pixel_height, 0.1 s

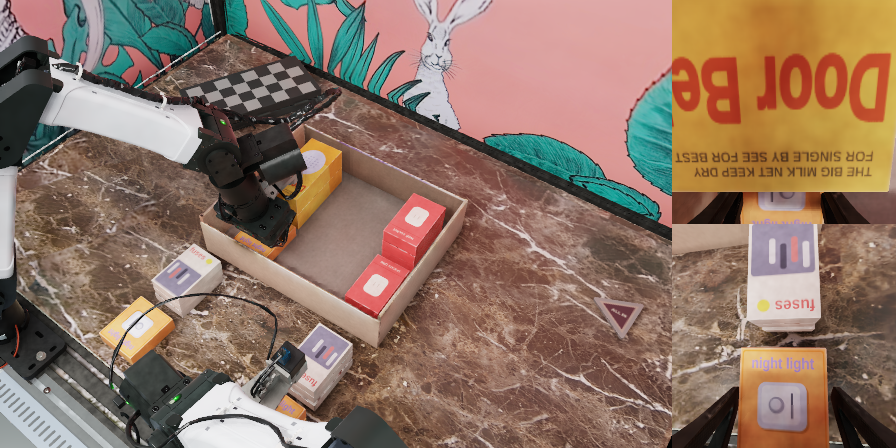R -93 772 324, 25 85 46, 79 9 -60, 83. L -116 786 651, 16 96 24, 82 0 -57, 62. Camera 813, 0 76 65, 100 0 0

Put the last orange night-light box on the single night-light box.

R265421043501501499499 L266231027500500500493
